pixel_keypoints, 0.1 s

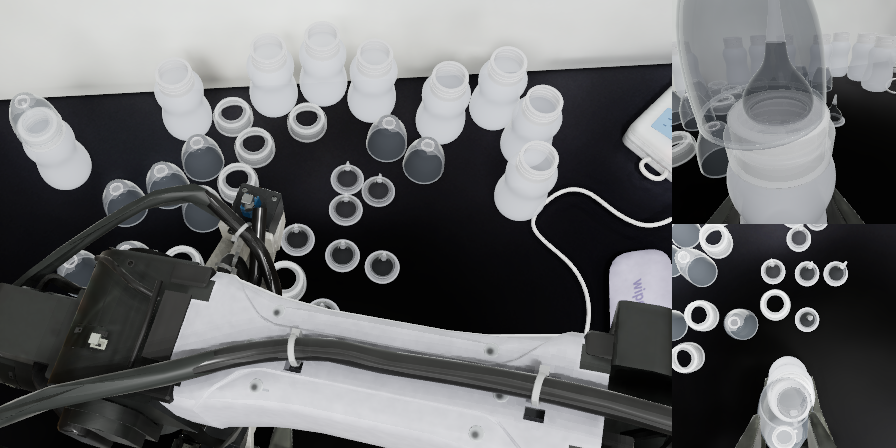R -72 87 605, 14 1 99, 95 27 -14, 26. L -67 144 703, 31 -84 45, 95 29 -10, 48. Camera 745, 0 -40 -92

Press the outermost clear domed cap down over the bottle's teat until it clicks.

R369706498391658498440681499 L378896500455750501398721499
